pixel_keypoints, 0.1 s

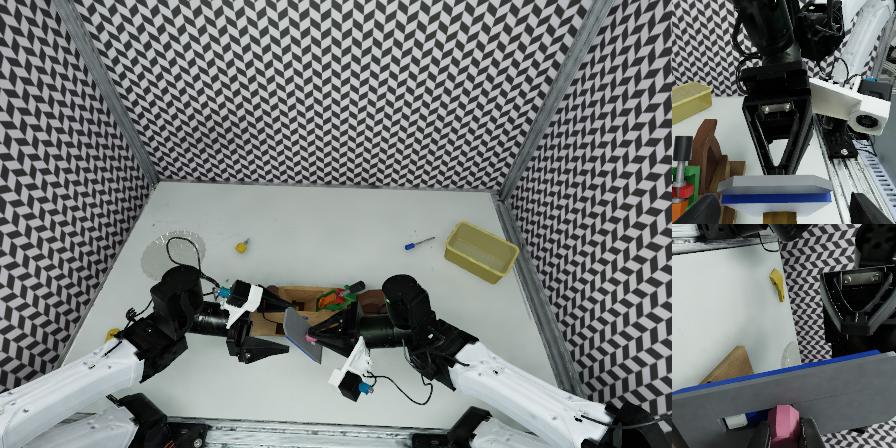R -34 205 649, -95 15 27, -28 -76 -58, 16. L -89 182 625, 99 12 4, -6 74 -67, 73. Camera 817, 1 -65 -76

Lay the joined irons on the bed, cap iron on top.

R545660500484670493479661508 L386642501451687505458619499
